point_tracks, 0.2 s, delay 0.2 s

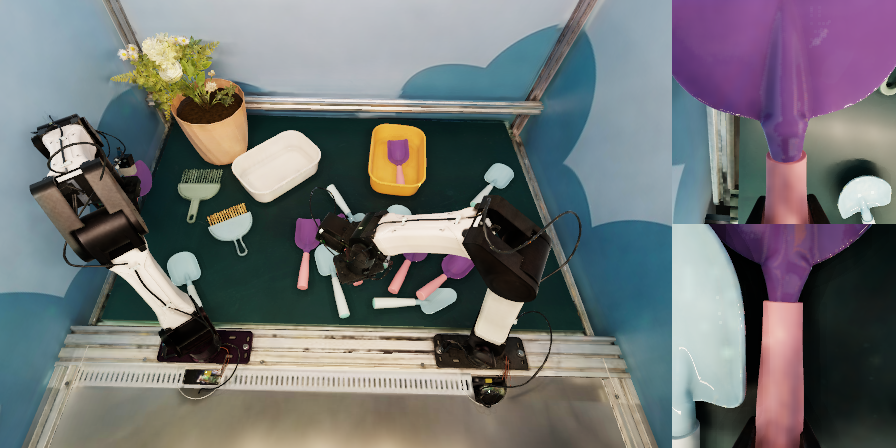R 46 124 876, -6 41 91, 95 -26 18, 23. L -495 -29 848, -2 55 83, 99 -9 8, 22. Camera 820, 2 -54 -84
0: (360.5, 258.6, 0.767)
1: (346.3, 276.3, 0.872)
2: (362.6, 271.3, 0.880)
10: (104.0, 179.3, 0.748)
11: (139.6, 211.2, 0.849)
12: (121.6, 212.8, 0.846)

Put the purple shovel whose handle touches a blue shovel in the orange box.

0: (364.5, 237.4, 0.692)
1: (352.7, 259.6, 0.798)
2: (364.8, 255.8, 0.803)
10: (104.0, 179.3, 0.748)
11: (136.9, 211.5, 0.849)
12: (124.3, 212.6, 0.846)
